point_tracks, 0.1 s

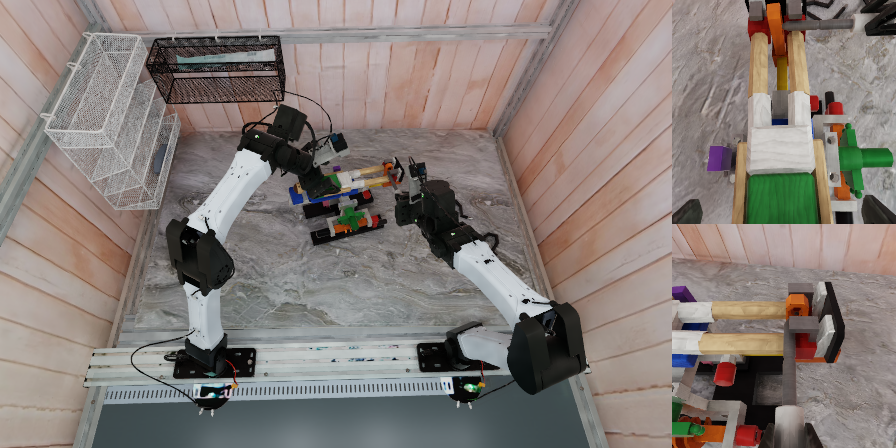R 166 -71 924, -32 -45 84, 95 -21 25, 16. L -14 -121 911, 65 18 74, 29 85 -45, 88. Camera 966, -1 -49 -87
0: (425.5, 216.6, 0.823)
1: (394.6, 197.6, 0.919)
2: (407.2, 195.0, 0.928)
10: (295.7, 161.4, 0.822)
11: (336.5, 193.3, 0.887)
12: (324.6, 159.6, 0.935)

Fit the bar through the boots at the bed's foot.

0: (425.5, 211.2, 0.825)
1: (397.4, 190.3, 0.920)
2: (404.5, 188.9, 0.925)
10: (296.1, 162.6, 0.826)
11: (336.3, 194.4, 0.891)
12: (324.4, 161.1, 0.940)
